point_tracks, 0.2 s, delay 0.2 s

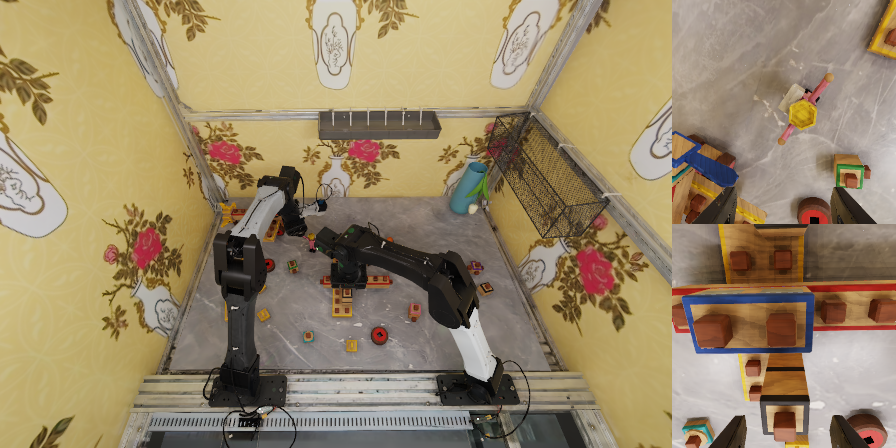R 37 192 856, 0 62 79, 100 2 -1, 47. L -127 10 954, 15 45 88, 32 82 -48, 55. Camera 882, -2 -65 -76
0: (349.5, 267.3, 0.761)
1: (337.2, 286.2, 0.856)
2: (359.0, 286.7, 0.855)
10: (288.3, 209.4, 0.849)
11: (301.8, 236.0, 0.936)
12: (296.1, 218.0, 0.972)

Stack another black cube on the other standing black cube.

0: (369.4, 252.2, 0.733)
1: (353.0, 272.8, 0.828)
2: (375.5, 274.2, 0.828)
10: (304.7, 211.2, 0.856)
11: (318.2, 238.8, 0.939)
12: (310.8, 219.3, 0.981)
